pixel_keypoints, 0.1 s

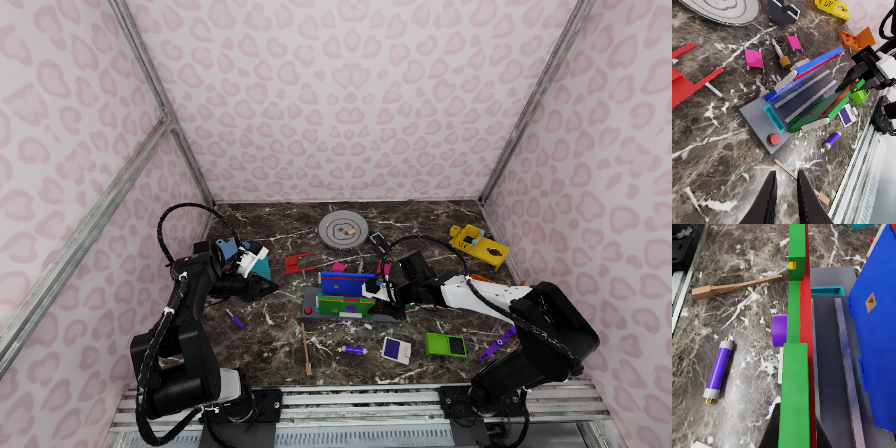R 104 246 842, -75 45 48, 2 -72 70, 10. L -172 171 790, 77 19 60, 60 6 -79, 17. Camera 874, 0 -66 -75

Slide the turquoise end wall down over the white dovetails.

R571607502536634506536625498 L394590500441597496434591504
